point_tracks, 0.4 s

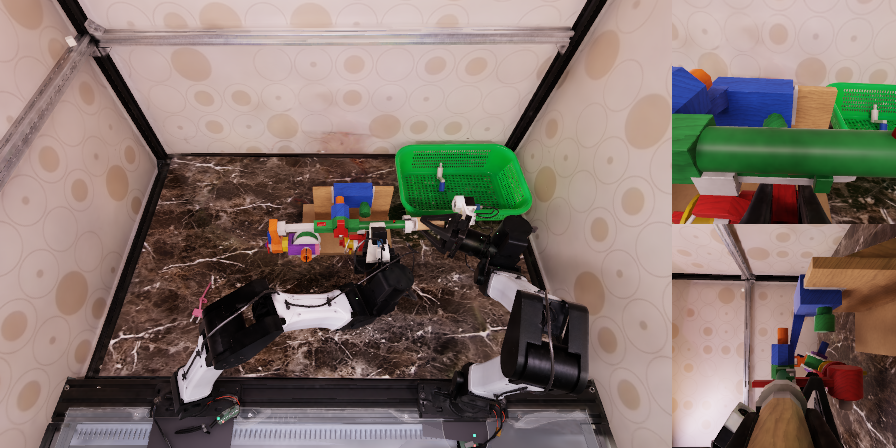R 208 0 825, -89 -37 25, 1 54 84, 29. L 90 28 859, -2 -78 63, 100 -4 -1, 15. Camera 912, 0 -53 -85
0: (476.2, 244.0, 0.795)
1: (427.2, 218.4, 0.805)
2: (423.0, 229.7, 0.846)
10: (378.2, 279.1, 0.783)
11: (380.5, 235.4, 0.858)
12: (366.1, 235.9, 0.859)

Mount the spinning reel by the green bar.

0: (472.7, 245.7, 0.794)
1: (423.0, 222.2, 0.816)
2: (421.3, 226.8, 0.833)
10: (378.2, 279.1, 0.784)
11: (377.4, 235.5, 0.859)
12: (369.2, 235.8, 0.859)
